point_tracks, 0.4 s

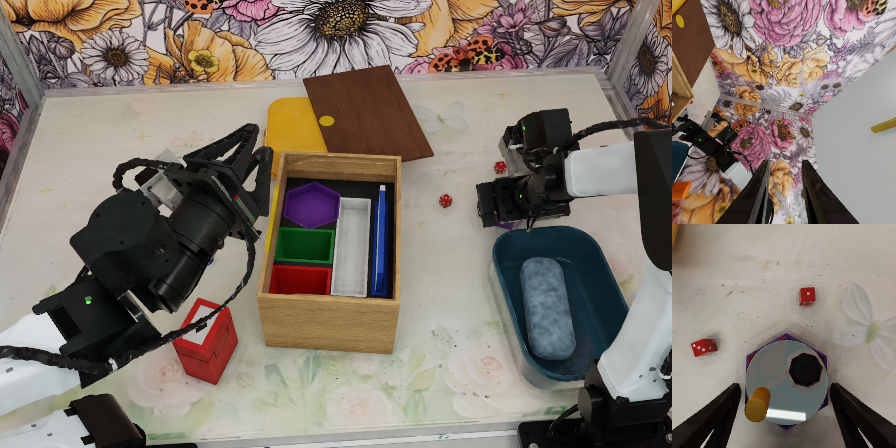R 284 -29 1018, -9 14 99, 99 -13 11, 91. L -85 -84 656, 45 -79 42, -35 -59 -73, 32. Camera 813, 0 -61 -79
0: (538.7, 192.9, 0.899)
1: (476.3, 211.1, 1.012)
2: (541.0, 202.2, 1.023)
10: (193.0, 234.7, 0.606)
11: (244.3, 127.5, 0.637)
12: (265.9, 160.9, 0.675)

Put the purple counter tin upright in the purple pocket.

0: (538.7, 192.9, 0.899)
1: (488.4, 209.5, 1.014)
2: (529.1, 203.8, 1.021)
10: (193.1, 234.8, 0.606)
11: (244.3, 127.4, 0.637)
12: (266.3, 161.4, 0.676)
